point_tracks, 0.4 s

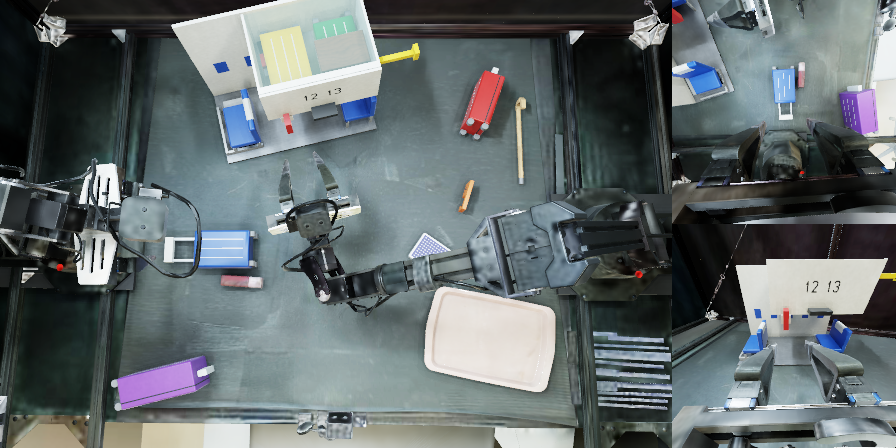R -57 -103 776, -24 -96 17, 97 -24 1, 41. L -271 14 677, 31 16 94, 0 99 -16, 62. Camera 867, -1 -17 -99
0: (318.3, 231.5, 0.755)
1: (283.9, 166.7, 0.775)
2: (319.6, 158.0, 0.776)
10: (80.9, 220.1, 0.564)
11: (147.3, 262.0, 0.670)
12: (151.0, 205.8, 0.683)

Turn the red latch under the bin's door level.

0: (316.7, 229.7, 0.750)
1: (282.9, 163.8, 0.768)
2: (318.3, 155.7, 0.770)
10: (81.5, 220.1, 0.560)
11: (148.2, 262.3, 0.666)
12: (152.0, 205.8, 0.679)
